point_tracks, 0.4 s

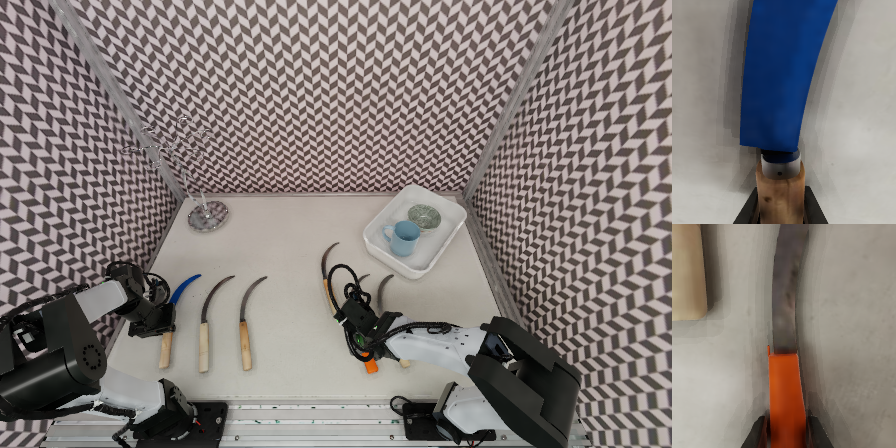R 69 309 757, -9 34 94, 96 -23 17, 22. L -478 300 772, 0 62 78, 97 -20 16, 22. Camera 798, -1 -63 -78
0: (369.6, 337.0, 0.645)
1: (353.6, 337.1, 0.753)
2: (368.0, 332.6, 0.761)
10: (144.4, 314.1, 0.678)
11: (175.7, 327.3, 0.775)
12: (159.9, 331.3, 0.769)

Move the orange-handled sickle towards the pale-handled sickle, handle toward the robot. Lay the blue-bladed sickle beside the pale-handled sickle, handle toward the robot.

0: (369.6, 336.8, 0.643)
1: (357.4, 335.3, 0.754)
2: (364.2, 333.2, 0.758)
10: (143.9, 314.8, 0.676)
11: (171.3, 329.1, 0.771)
12: (163.8, 331.0, 0.768)
